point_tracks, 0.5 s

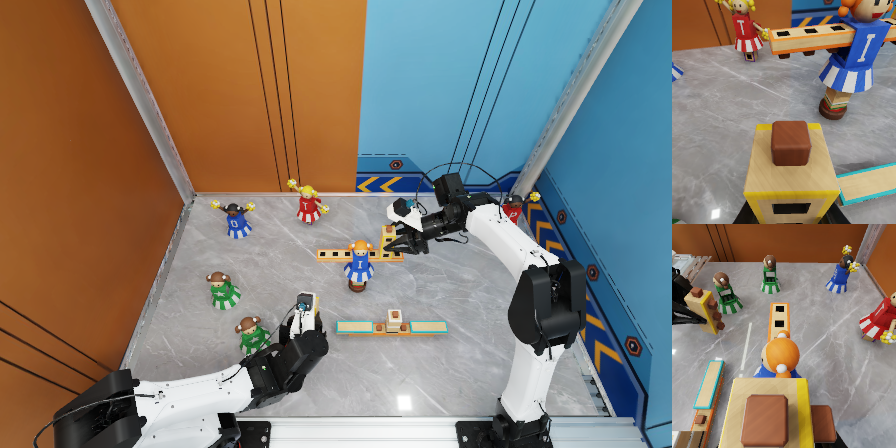R 128 41 853, -87 31 39, 1 -77 63, 43. L -61 217 821, 16 -42 89, 98 15 -10, 31. Camera 883, 0 -64 -77
0: (435.1, 225.6, 0.807)
1: (388.9, 250.9, 0.833)
2: (386.6, 230.5, 0.873)
10: (297.5, 352.9, 0.714)
11: (321.1, 316.9, 0.819)
12: (300.1, 313.1, 0.824)

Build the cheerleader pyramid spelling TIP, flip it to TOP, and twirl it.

0: (434.2, 230.6, 0.817)
1: (387.6, 247.7, 0.858)
2: (386.9, 241.1, 0.870)
10: (297.5, 352.7, 0.714)
11: (314.6, 315.5, 0.820)
12: (306.4, 314.0, 0.822)
